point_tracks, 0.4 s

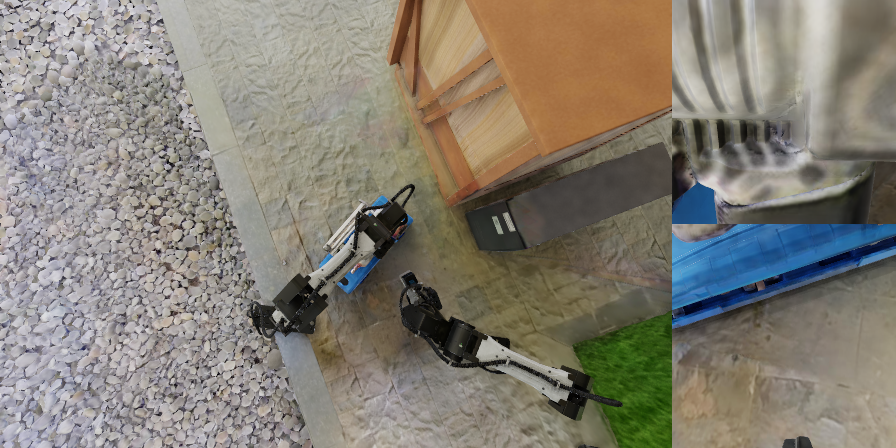R 207 192 1013, -26 -38 89, 88 -47 5, 0. L 120 61 1089, 15 21 97, 76 61 -24, 44. Camera 1192, 0 -14 -99
0: (429.1, 316.8, 0.906)
1: (405.4, 292.8, 1.012)
2: (411.5, 289.4, 1.014)
10: (373.2, 237.3, 0.973)
11: (383.3, 250.5, 1.081)
12: (366.9, 237.5, 1.097)

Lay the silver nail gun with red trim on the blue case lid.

0: (429.1, 316.8, 0.906)
1: (405.4, 292.8, 1.012)
2: (411.5, 289.4, 1.013)
10: (373.5, 238.1, 0.986)
11: (380.4, 245.5, 1.099)
12: (375.4, 241.5, 1.104)
